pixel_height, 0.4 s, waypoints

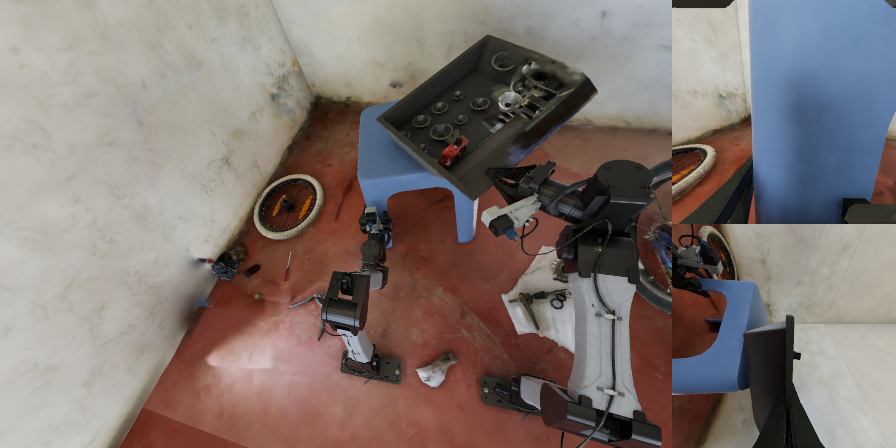R 169 488 369, -69 0 72, 0 -100 0, 4. L -111 755 530, 9 -24 97, 100 2 -8, 59. Camera 998, -27 81 52, 95 32 0

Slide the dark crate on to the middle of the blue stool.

R504176508499490499496 L375206243500499499482
